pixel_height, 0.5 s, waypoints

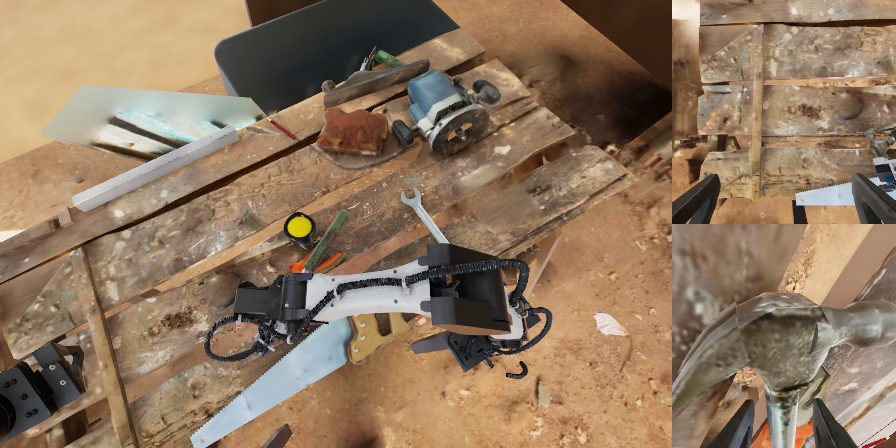R -102 757 140, -19 94 28, -82 -31 48, 41. L -373 464 -9, -24 86 44, 87 0 49, 94. Camera 784, 0 92 38, 100 0 0

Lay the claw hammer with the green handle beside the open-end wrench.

R284294054501501506459
